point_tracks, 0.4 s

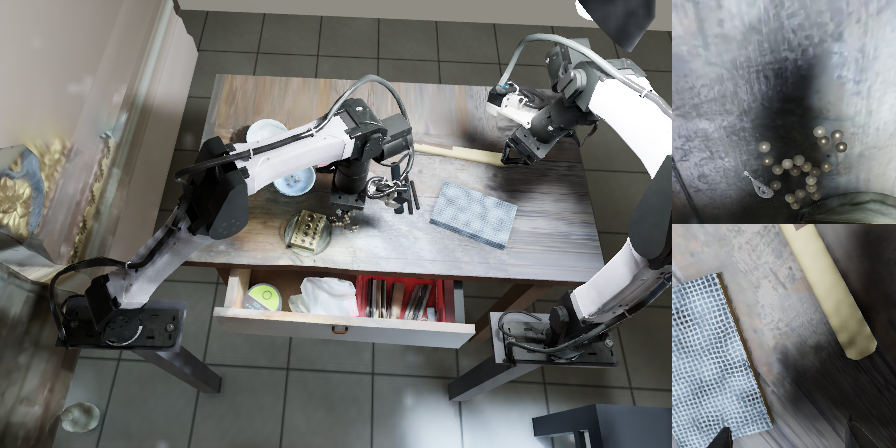R 344 -142 917, -24 27 93, 66 -67 36, 50. L 19 -37 957, -8 48 87, -12 86 -49, 7. Camera 886, 1 -45 -89
0: (555.1, 121.6, 0.805)
1: (504.2, 161.8, 0.905)
2: (522.9, 139.9, 0.930)
10: (351.9, 171.3, 0.853)
11: (344.8, 211.5, 0.951)
12: (346.3, 200.1, 0.964)

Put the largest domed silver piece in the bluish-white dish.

0: (555.1, 121.6, 0.805)
1: (504.1, 161.9, 0.905)
2: (522.9, 139.9, 0.930)
10: (322.9, 147.2, 0.840)
11: (320.3, 187.9, 0.942)
12: (324.4, 178.6, 0.952)
